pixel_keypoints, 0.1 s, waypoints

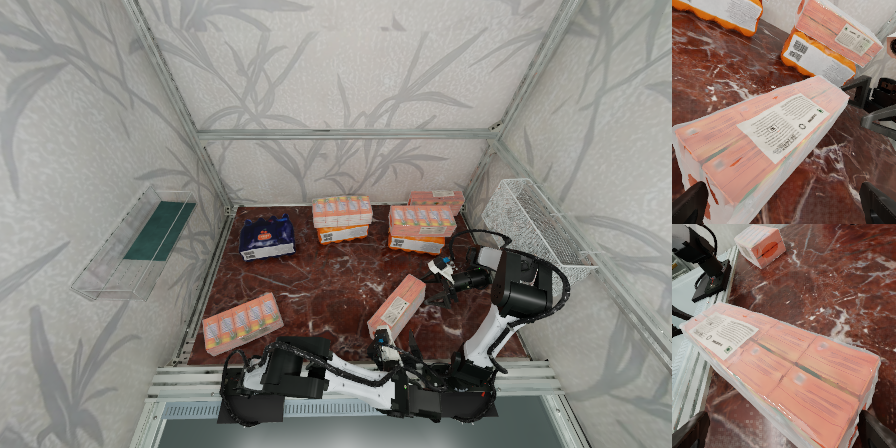R 297 225 836, -91 32 27, 9 -48 87, 93. L 172 329 735, 20 -51 84, 88 -29 -38, 93. Camera 901, -1 -64 -77

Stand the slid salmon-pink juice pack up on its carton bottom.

R628595474597631453586598467 L563729492582660485546669494
